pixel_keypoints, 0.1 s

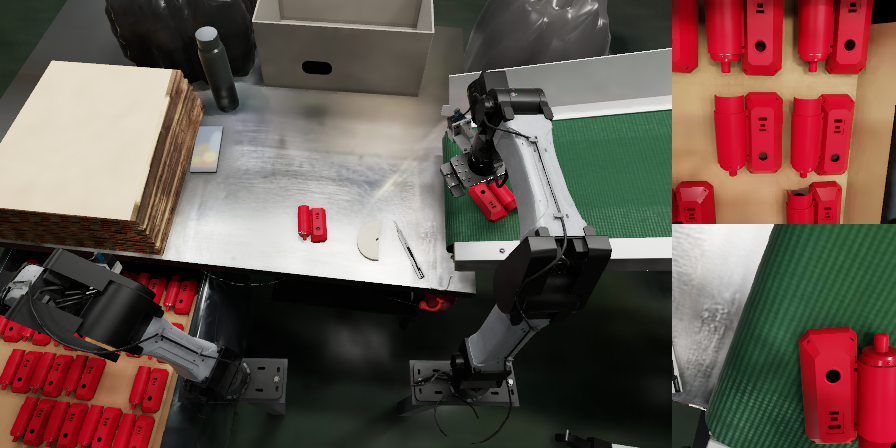R 275 -79 804, 14 35 93, 93 -36 -1, 88. L -467 195 863, 8 33 94, 99 5 -10, 92. Camera 889, 1 -47 -88

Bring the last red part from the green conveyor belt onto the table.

R677387456636452464689412463 L271611476331625485276622476
